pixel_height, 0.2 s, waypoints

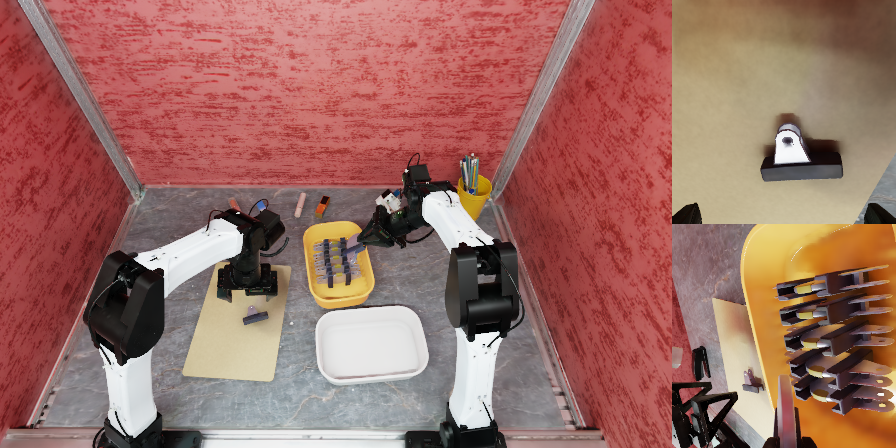R 72 737 557, -71 69 9, 69 72 -8, 7. L -201 805 436, -12 99 -5, 98 13 12, 79. Camera 888, 0 77 63, 100 0 0

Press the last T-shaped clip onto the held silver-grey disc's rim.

R364239152500500500493 L252302071483481481501
